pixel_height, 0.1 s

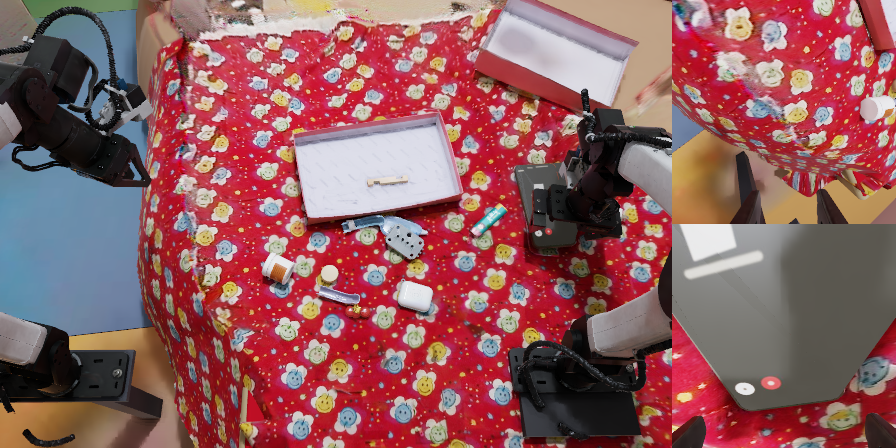R 403 850 390, -3 100 -5, 99 2 -15, 94. L -299 715 414, 40 91 4, 83 -35 -43, 34. Camera 894, 1 90 43, 100 -1 0

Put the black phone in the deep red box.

R555231020506501497500 L135177178500500500501
